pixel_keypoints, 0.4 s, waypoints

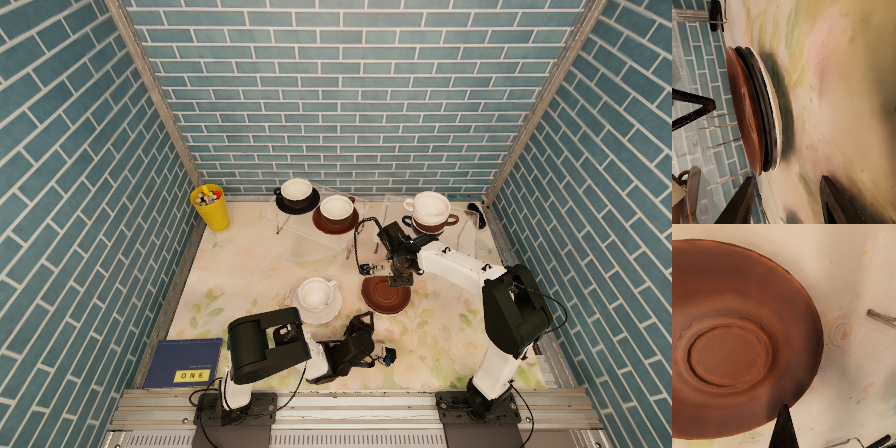R 182 158 930, 0 38 93, -1 -93 38, 0. L 93 287 884, 46 -31 83, -25 85 46, 46. Camera 892, 0 -65 -76

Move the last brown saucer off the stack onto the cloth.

R566561500558580500558571500 L520693455537661454542640457
